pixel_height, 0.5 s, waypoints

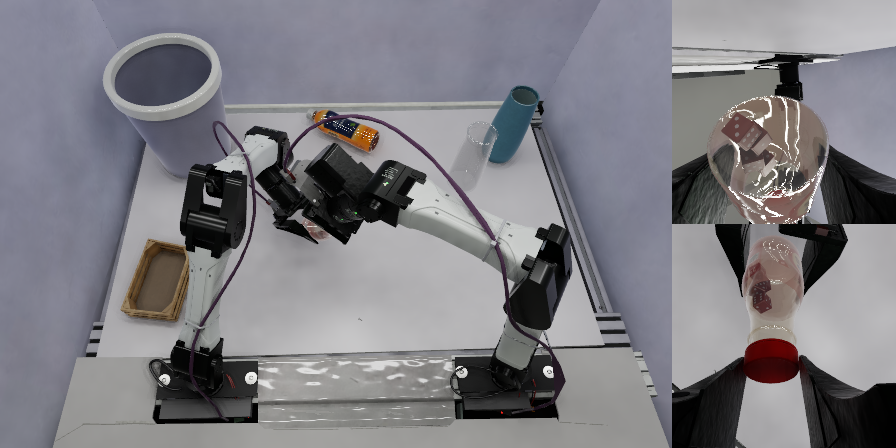R 5 745 429, -38 84 39, 49 -17 85, 40. L -30 848 468, 61 62 -49, 66 -6 75, 60. Camera 956, 0 87 50, 100 0 0

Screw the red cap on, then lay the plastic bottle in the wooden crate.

R334222201495513507493 L322231109500500500497
